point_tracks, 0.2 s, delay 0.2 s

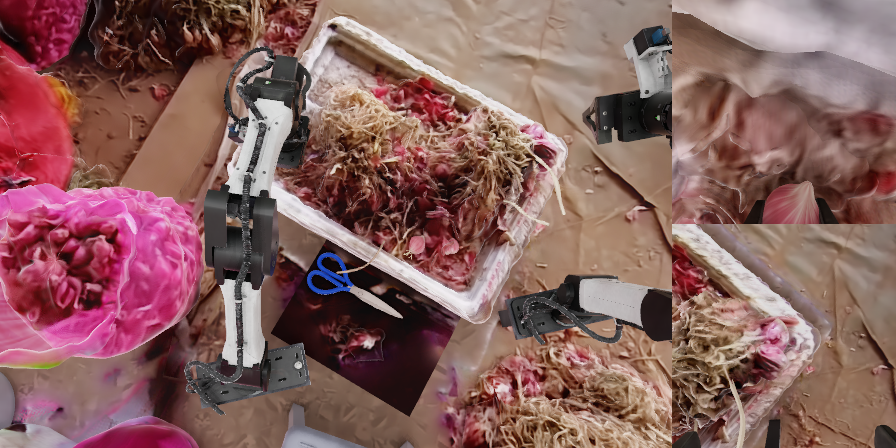R 436 -174 808, -10 -23 97, 98 -19 5, 94. L -86 -135 1057, 6 26 96, 20 -95 25, 26. Camera 1391, 1 -23 -97
0: (674.6, 113.8, 0.692)
1: (583.2, 117.9, 0.805)
2: (653.7, 104.8, 0.811)
10: (284.2, 131.0, 0.941)
11: (296.0, 146.5, 1.062)
12: (291.0, 167.3, 1.051)

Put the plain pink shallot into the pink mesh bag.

10: (277.9, 129.6, 0.900)
11: (291.4, 142.4, 1.021)
12: (286.9, 162.7, 1.013)
